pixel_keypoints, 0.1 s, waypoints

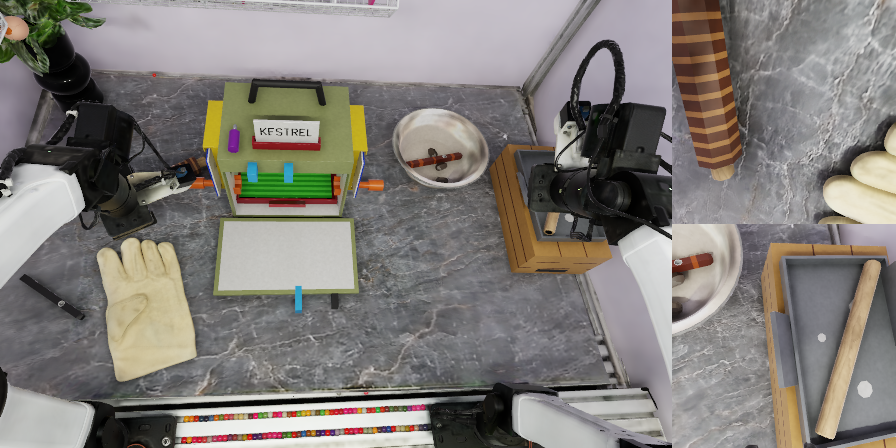R 335 -60 633, 17 -16 97, 99 4 -16, 18. L -350 -26 693, -24 13 96, 42 91 -2, 58. Camera 734, 9 -44 -89

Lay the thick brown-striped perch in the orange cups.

R744451500699442500724443500 L269402526302474510284422525
